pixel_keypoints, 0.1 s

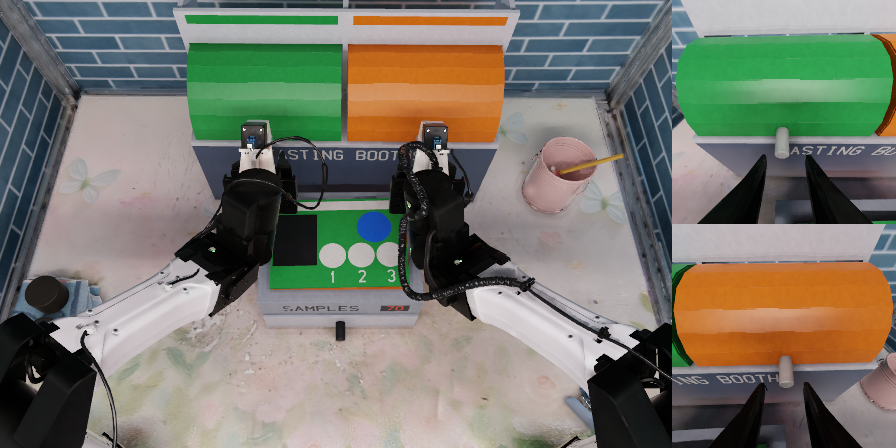R 130 -99 792, 3 -72 69, 100 2 -2, 40. L -104 -100 798, 3 -71 70, 100 2 -2, 40. Camera 867, -1 -45 -89

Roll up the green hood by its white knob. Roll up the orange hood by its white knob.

R593475507567392503602391504 L420471506450390502414389503
